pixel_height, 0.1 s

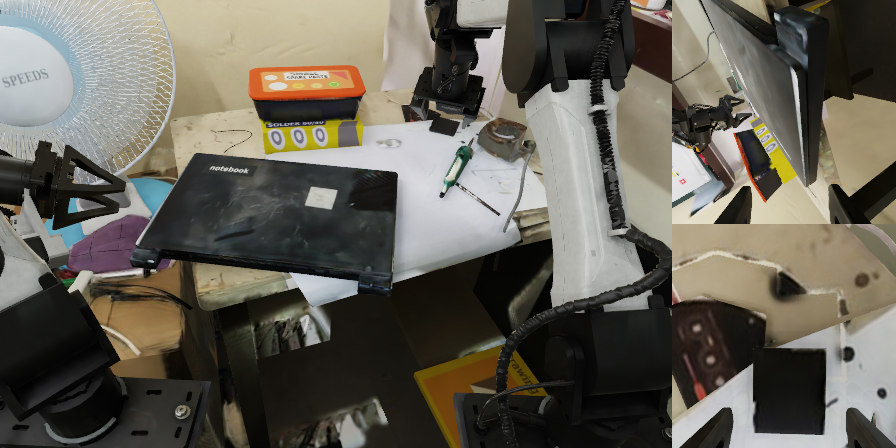R 214 410 758, 16 90 39, 93 0 -38, 69. L -286 381 471, 86 42 28, -48 86 18, 47. Camera 439, 2 67 74, 100 -3 0

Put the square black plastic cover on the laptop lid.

R444125014498500501501 L112197058500500500501
